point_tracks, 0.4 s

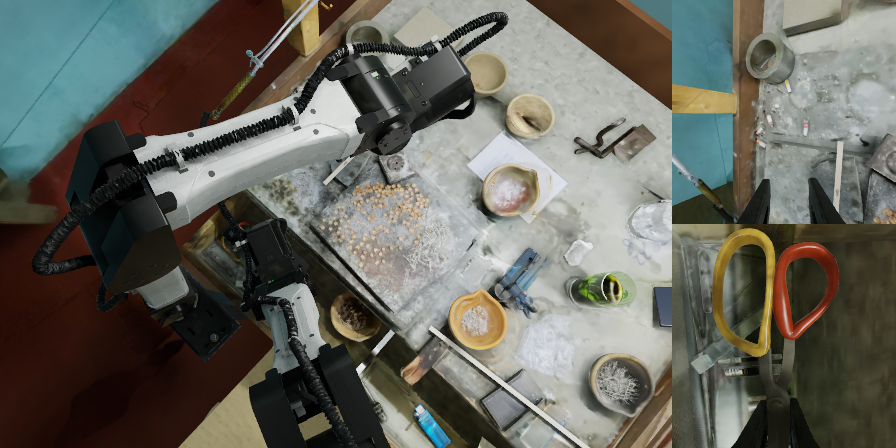R -125 84 822, -27 -4 96, 68 -72 16, 16. L 43 -180 636, -6 -41 91, 68 65 34, 27. Camera 740, 2 -22 -97
0: (279.5, 278.5, 0.707)
1: (263.8, 275.1, 0.819)
2: (277.0, 261.3, 0.825)
10: (377.0, 117.3, 0.527)
11: (375.4, 114.0, 0.644)
12: (354.3, 90.3, 0.628)

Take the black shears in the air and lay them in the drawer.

0: (281.5, 283.5, 0.718)
1: (270.2, 279.7, 0.832)
2: (277.6, 272.1, 0.836)
10: (374.4, 118.1, 0.528)
11: (371.5, 115.0, 0.646)
12: (350.5, 91.4, 0.629)
